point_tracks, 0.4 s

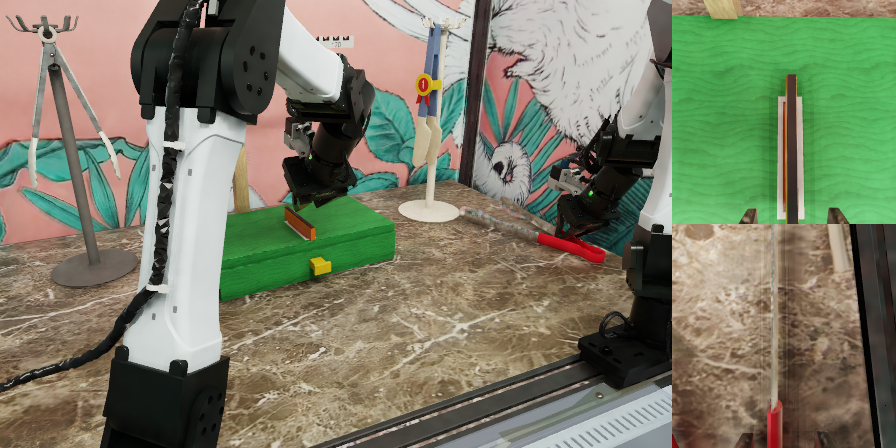R 458 20 974, -16 61 77, 95 -10 28, 28. L -48 -36 805, -29 50 81, 87 -20 44, 34. Camera 410, 0 -92 -38
0: (601.7, 194.3, 0.881)
1: (556.4, 235.3, 0.967)
2: (576.4, 232.7, 0.981)
10: (327.1, 157.1, 0.708)
11: (321.5, 199.0, 0.817)
12: (291.9, 205.0, 0.794)

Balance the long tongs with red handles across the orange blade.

0: (597.5, 195.7, 0.887)
1: (552.7, 235.9, 0.974)
2: (572.7, 233.1, 0.988)
10: (327.2, 157.0, 0.708)
11: (321.6, 198.8, 0.817)
12: (291.8, 204.9, 0.793)
